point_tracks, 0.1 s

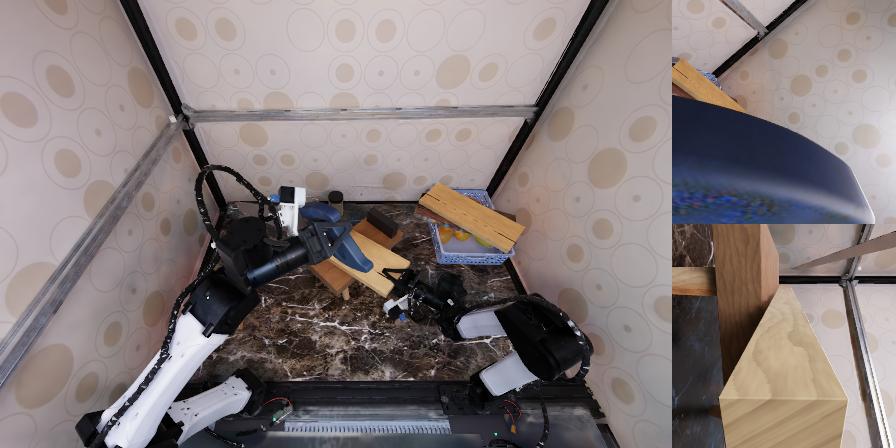R 153 152 838, -84 -37 40, -5 -68 -73, 19. L 11 11 533, 85 -38 37, 35 -13 -93, 28. Camera 891, -1 -65 -76
0: (425.1, 293.4, 0.789)
1: (386.2, 278.0, 0.852)
2: (387.2, 270.9, 0.824)
10: (284.8, 256.5, 0.489)
11: (346.7, 228.3, 0.511)
12: (337.5, 231.2, 0.556)

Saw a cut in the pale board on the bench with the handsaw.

0: (430.3, 286.5, 0.797)
1: (393.4, 266.4, 0.854)
2: (394.4, 262.9, 0.839)
10: (284.2, 256.5, 0.489)
11: (343.4, 229.3, 0.524)
12: (339.7, 230.5, 0.542)
